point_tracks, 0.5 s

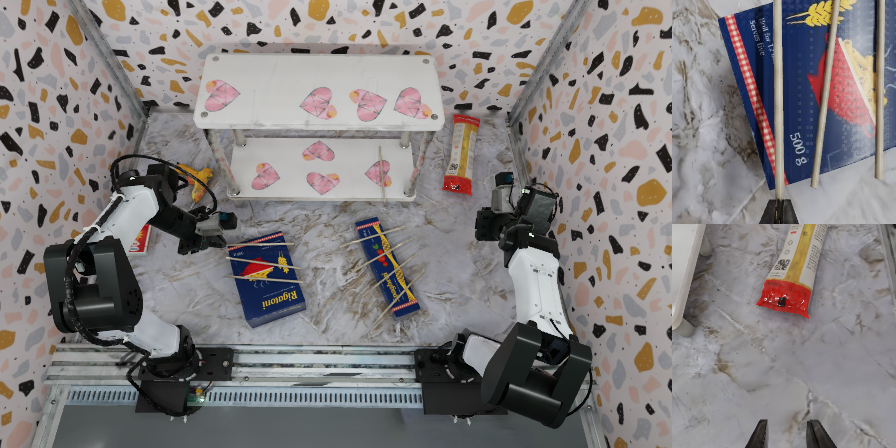R 348 -21 917, -3 -29 96, 100 -2 2, 23. L -269 46 923, 51 40 76, 2 88 -48, 4. Camera 946, 1 -46 -89
0: (509.0, 230.7, 0.802)
1: (476.8, 215.1, 0.916)
2: (495.1, 214.9, 0.917)
10: (178.7, 223.1, 0.832)
11: (220.1, 248.3, 0.918)
12: (221.3, 239.1, 0.929)

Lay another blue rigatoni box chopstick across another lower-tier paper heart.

0: (509.0, 230.7, 0.802)
1: (476.5, 215.1, 0.916)
2: (495.2, 214.8, 0.917)
10: (186.3, 210.8, 0.835)
11: (228.7, 224.4, 0.933)
12: (229.6, 216.0, 0.936)
